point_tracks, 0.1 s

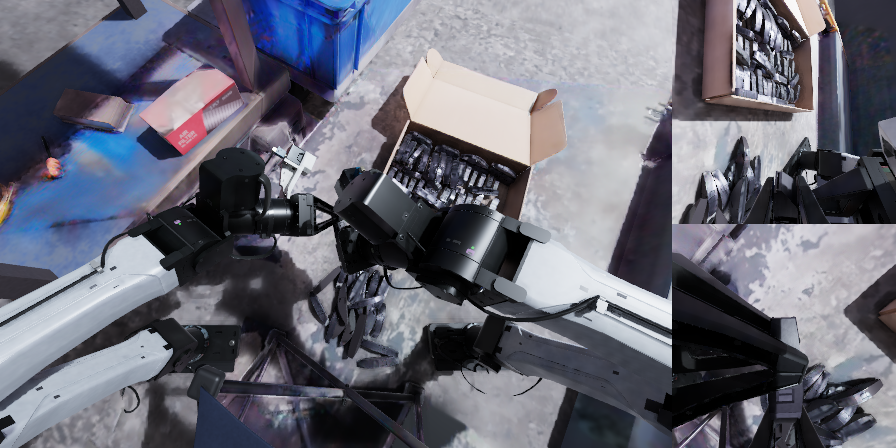R 17 33 447, -42 5 90, 88 -24 42, 15. L -1 -14 446, 88 -1 48, 48 -2 -88, 17. Camera 610, 0 -29 -96
0: (385.6, 243.9, 0.338)
1: (337.0, 245.1, 0.439)
2: (353.6, 239.9, 0.454)
10: (268.5, 216.1, 0.388)
11: (340.7, 215.7, 0.430)
12: (330.8, 216.6, 0.463)

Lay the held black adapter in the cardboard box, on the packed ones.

0: (385.4, 246.7, 0.340)
1: (340.8, 249.3, 0.444)
2: (350.1, 245.9, 0.452)
10: (267.9, 216.5, 0.385)
11: (338.8, 217.4, 0.432)
12: (333.6, 217.6, 0.450)
